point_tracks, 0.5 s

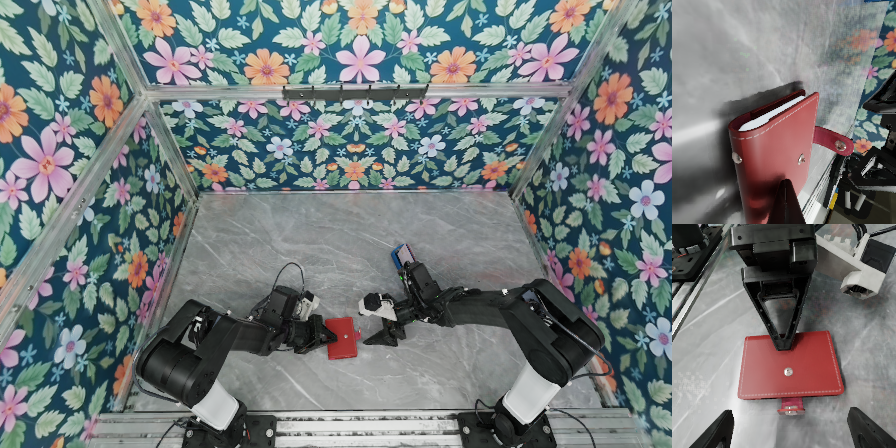R 77 261 871, -83 43 36, -9 -73 67, 77. L -9 296 890, 81 29 51, 57 -56 -60, 0. Camera 907, -1 -62 -78
0: (409.0, 310.6, 0.828)
1: (369.4, 345.2, 0.838)
2: (363.7, 309.3, 0.904)
10: (292.0, 331.9, 0.829)
11: (334.7, 336.4, 0.884)
12: (330.3, 339.2, 0.896)

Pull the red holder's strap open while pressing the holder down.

0: (411.5, 318.9, 0.821)
1: (361.0, 340.3, 0.798)
2: (371.3, 330.7, 0.904)
10: (290.5, 334.4, 0.831)
11: (332.0, 339.4, 0.890)
12: (327.4, 342.3, 0.901)
